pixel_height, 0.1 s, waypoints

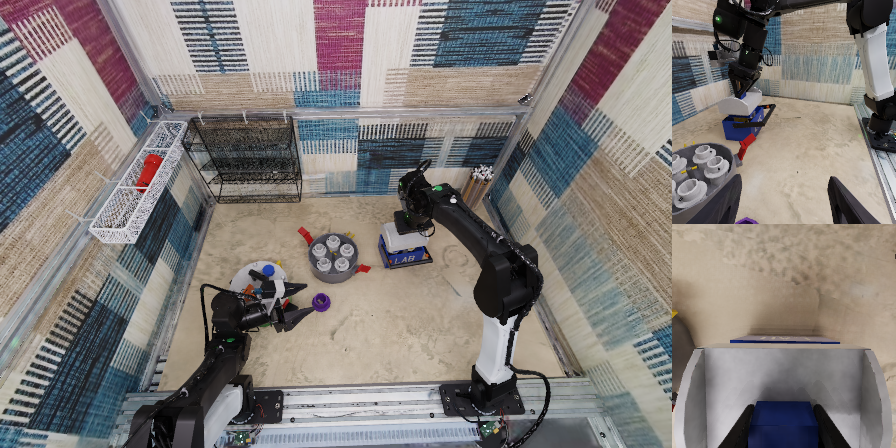R 210 730 574, -6 93 37, 98 -2 19, 40. L -86 687 317, 94 0 33, 33 0 -94, 64. Camera 882, -1 78 63, 100 1 0

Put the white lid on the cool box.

R406228154501501500486 L306298196500500500501
